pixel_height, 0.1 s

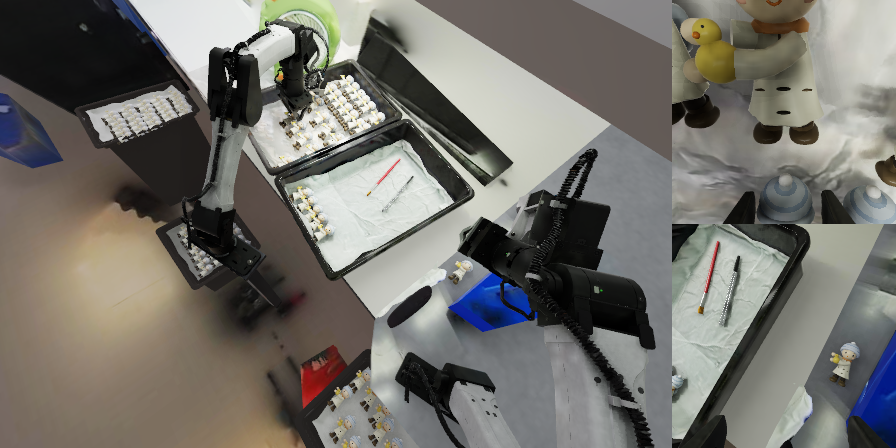R 272 495 206, 2 81 59, 86 29 -43, 70. L -126 667 722, -7 100 -1, 63 4 -78, 38. Camera 721, 0 90 45, 100 0 0

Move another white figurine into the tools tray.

R481244226 L293104097504501499501
